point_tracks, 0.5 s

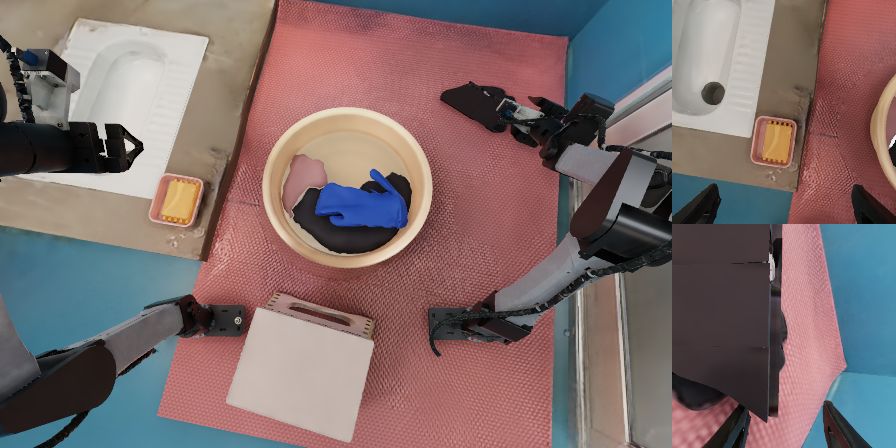R 475 -288 759, -3 -70 71, 35 -67 -65, 54. L -357 -121 466, 1 -27 96, 100 1 -1, 93. Camera 746, -1 -23 -97
0: (549.4, 133.1, 0.674)
1: (513.1, 123.0, 0.783)
2: (535.3, 96.1, 0.735)
10: (29.0, 148.5, 0.350)
11: (142.4, 146.6, 0.465)
12: (70.0, 145.7, 0.466)

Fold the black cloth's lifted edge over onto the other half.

0: (551.7, 123.5, 0.692)
1: (515.5, 115.5, 0.802)
2: (537.4, 88.6, 0.754)
10: (29.0, 148.5, 0.350)
11: (142.4, 146.5, 0.465)
12: (70.0, 145.6, 0.466)
